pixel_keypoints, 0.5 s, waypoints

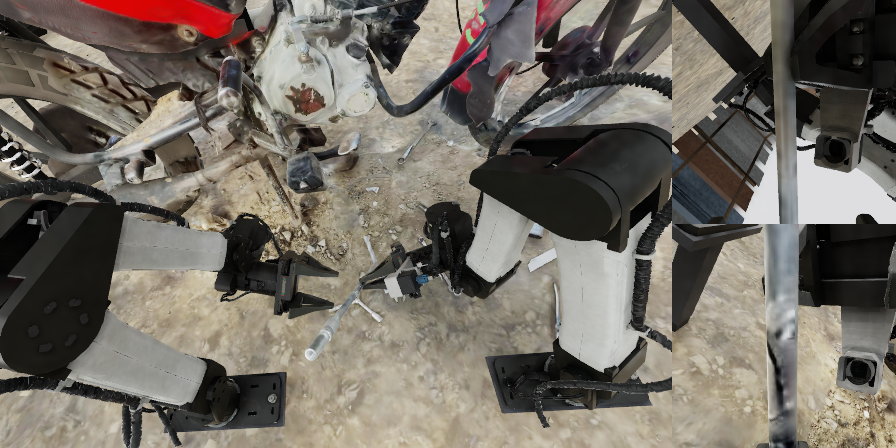R 60 114 550, -92 35 14, -36 -93 0, 11. L -12 116 500, 99 15 -7, 14 -97 -19, 55. Camera 761, -13 -52 -84

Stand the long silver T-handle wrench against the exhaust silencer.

R590554490531593485528579482 L437584513504573522499627517
